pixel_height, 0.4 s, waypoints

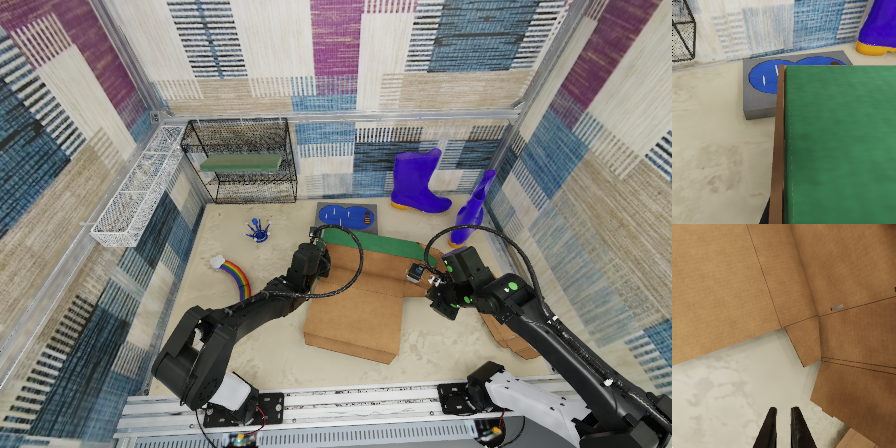R 245 702 329, -26 88 40, 52 -23 82, 9. L -57 734 493, 20 47 86, 97 0 -23, 8. Camera 878, -1 77 63, 100 1 0

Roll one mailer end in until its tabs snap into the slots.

R443304171448538510491 L319259139457491509492
